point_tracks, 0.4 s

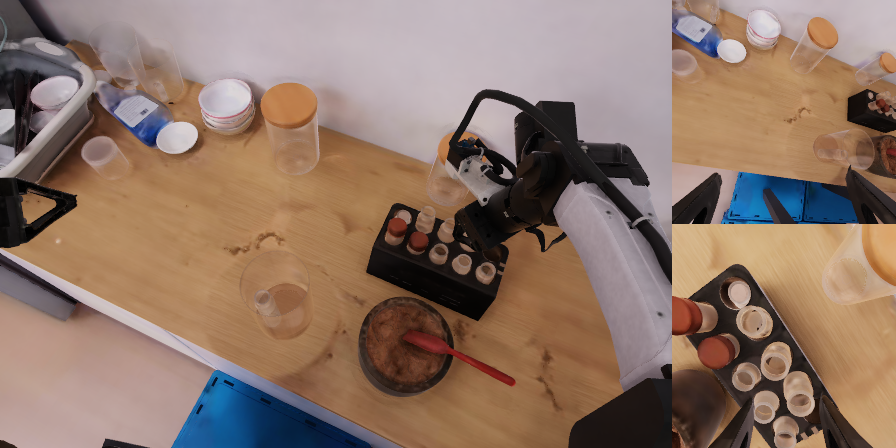R 209 5 637, -18 22 96, 85 -45 26, 47. L -337 -25 461, 38 -18 91, 92 5 -38, 92. Camera 703, 0 -48 -88
0: (518.5, 207.3, 0.521)
1: (454.6, 237.4, 0.628)
2: (488.2, 217.7, 0.645)
10: (-112.9, 219.7, 0.352)
11: (68.1, 203.2, 0.440)
12: (3.4, 200.3, 0.482)

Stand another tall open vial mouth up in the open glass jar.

0: (517.5, 214.8, 0.540)
1: (457.2, 243.7, 0.647)
2: (491.0, 225.3, 0.664)
10: (-112.9, 219.3, 0.353)
11: (68.0, 203.0, 0.440)
12: (3.4, 200.1, 0.483)
